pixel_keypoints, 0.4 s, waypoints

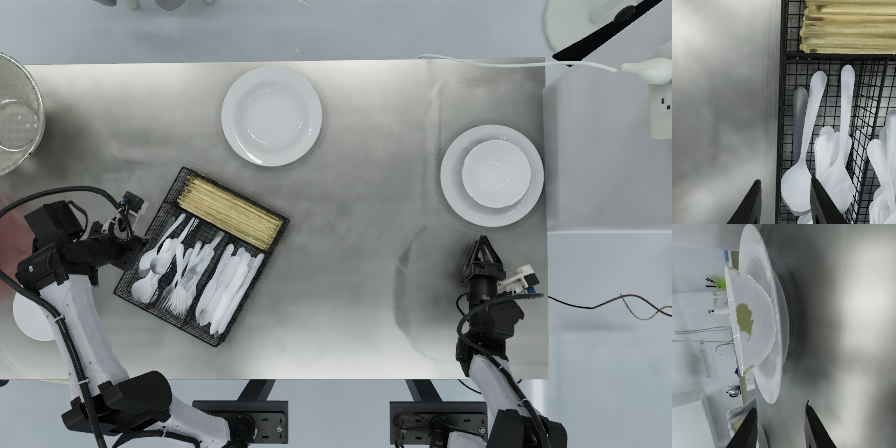R 320 44 903, 12 -90 41, 0 41 91, 29. L -425 30 878, 13 -17 98, 89 45 -4, 31. Camera 961, -2 -2 -100

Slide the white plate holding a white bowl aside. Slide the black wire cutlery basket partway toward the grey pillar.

R647608501650523504643533497 L261539493309523493292509492
